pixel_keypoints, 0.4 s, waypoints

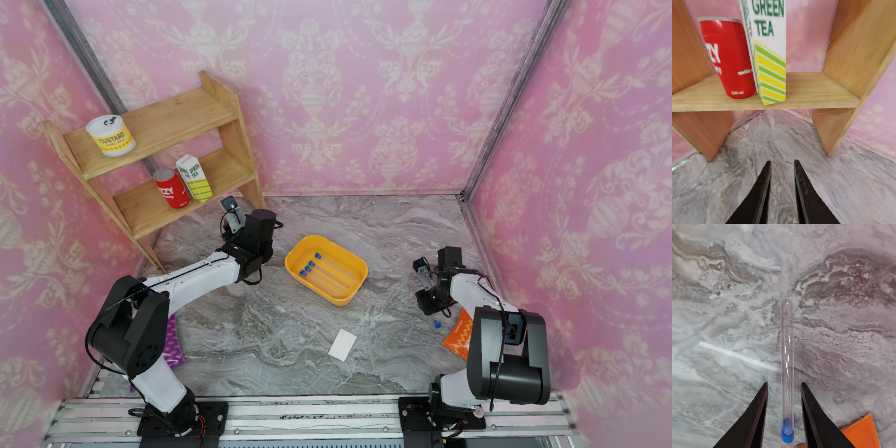R 264 233 900, -9 44 89, 93 -29 23, 33. L -295 -10 863, -62 -44 65, 77 -49 40, 23. Camera 870, 0 -64 -77

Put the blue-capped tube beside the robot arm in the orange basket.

R604605515580623513597613515 L404508473388465452376474454
